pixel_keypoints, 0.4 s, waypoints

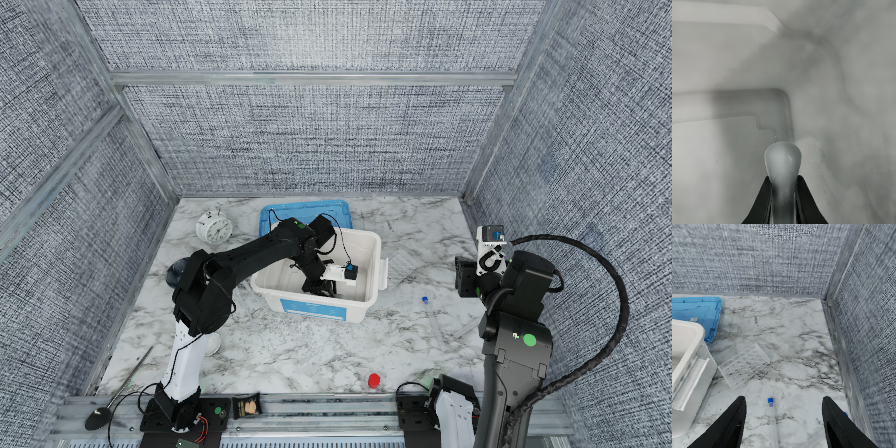R 292 80 667, 5 -37 93, 100 -1 -5, 54. L -10 199 860, 45 77 46, -27 60 -75, 18. Camera 877, 0 -64 -77

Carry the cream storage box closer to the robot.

R657606506614561507652560508 L477573543496620551499612534
